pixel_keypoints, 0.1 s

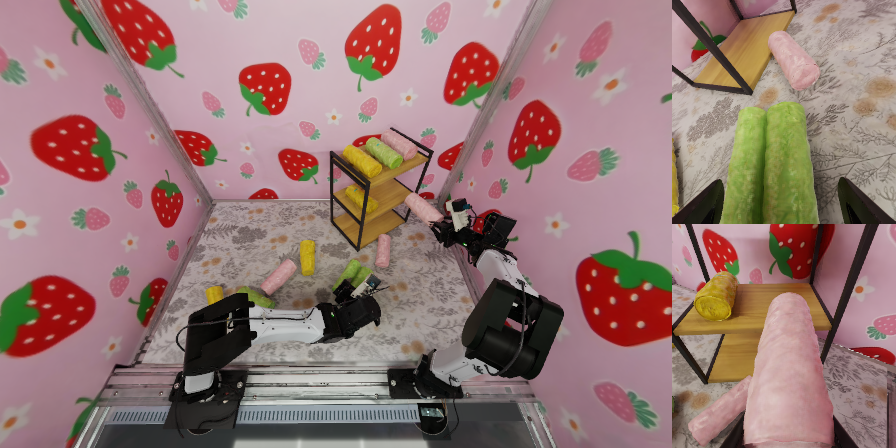R 336 -8 746, -48 -43 76, 86 -41 31, 38. L 77 215 736, 30 -28 91, 79 61 -8, 82. Camera 799, 0 -64 -77

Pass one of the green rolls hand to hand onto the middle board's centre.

R636513501599493505606487497 L515633501536613502510582500
